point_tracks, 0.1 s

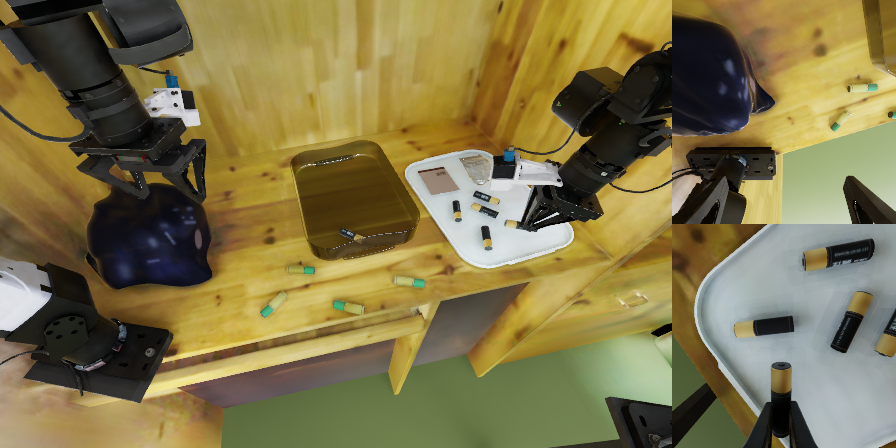R 331 -3 483, -18 63 76, 33 -69 65, 14. L -222 -43 377, 8 66 75, 98 8 -17, 85. Camera 439, -7 -66 -75
0: (591.4, 167.4, 0.392)
1: (531.4, 229.0, 0.472)
2: (529.2, 215.6, 0.494)
10: (108.0, 103.3, 0.287)
11: (204.8, 194.1, 0.368)
12: (135.0, 189.3, 0.386)

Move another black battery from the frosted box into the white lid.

0: (595.1, 174.3, 0.397)
1: (532.0, 227.7, 0.486)
2: (531.1, 219.4, 0.498)
10: (108.0, 103.4, 0.287)
11: (204.7, 194.1, 0.368)
12: (135.0, 189.2, 0.386)
